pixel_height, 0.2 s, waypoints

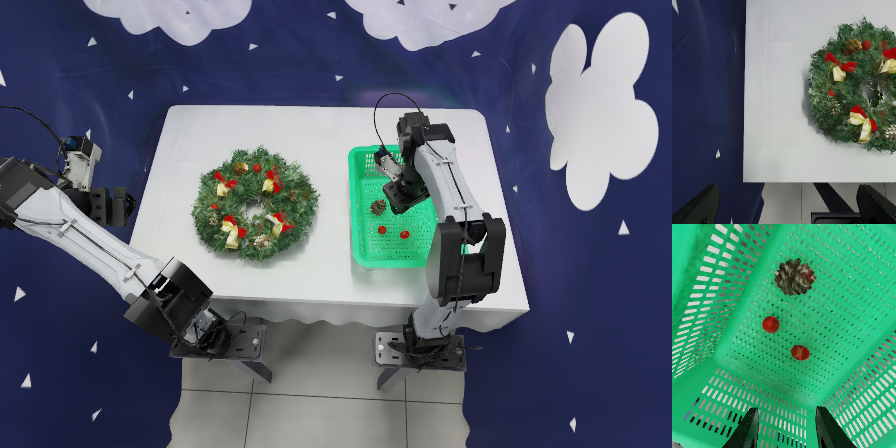R 158 805 462, -4 100 2, 83 2 55, 39. L -424 647 376, 4 83 55, 100 -1 -5, 92. Camera 953, 0 89 46, 100 -1 0

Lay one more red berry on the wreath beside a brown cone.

R410218103495507495499 L107203307500500500500
